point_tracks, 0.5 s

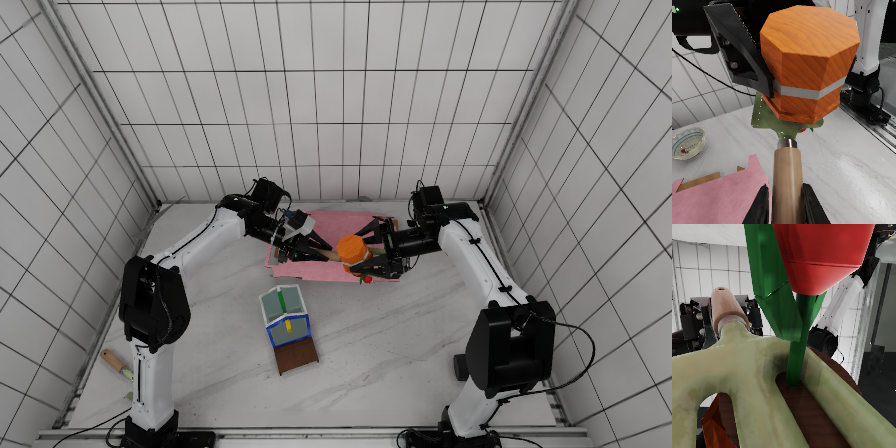R 39 62 726, -97 21 10, 11 78 -62, 62. L -29 66 803, 93 36 0, -30 79 -53, 23. Camera 898, -1 -66 -75
0: (413.1, 241.9, 0.714)
1: (352.4, 237.9, 0.752)
2: (358.0, 271.1, 0.701)
10: (273.9, 234.2, 0.803)
11: (320.1, 261.0, 0.791)
12: (326.2, 245.3, 0.814)

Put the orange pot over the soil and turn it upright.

0: (418.8, 247.6, 0.723)
1: (360.2, 251.1, 0.752)
2: (362.6, 267.5, 0.726)
10: (271.8, 233.2, 0.805)
11: (319.8, 255.3, 0.800)
12: (322.5, 248.0, 0.811)
